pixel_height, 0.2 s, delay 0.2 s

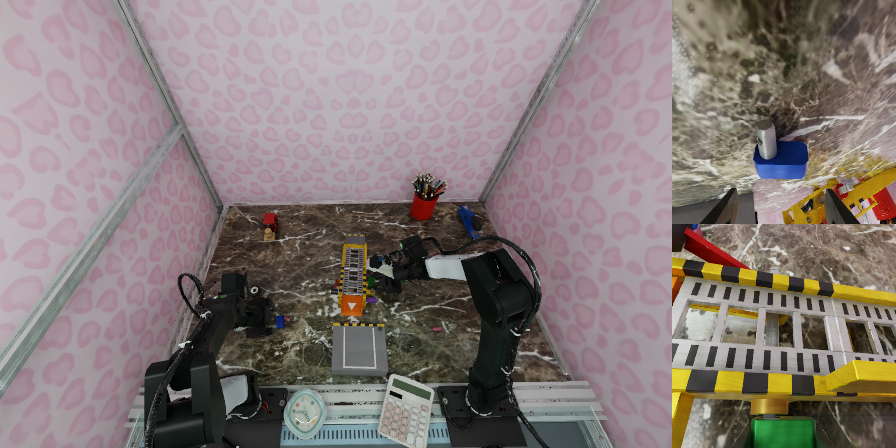R 113 847 466, -78 63 7, 10 1 100, 38. L -199 827 329, 43 87 25, -14 -21 97, 54. Camera 876, -1 76 65, 100 2 0

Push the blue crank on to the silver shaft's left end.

R373282029500500500488 L277320033503498500501
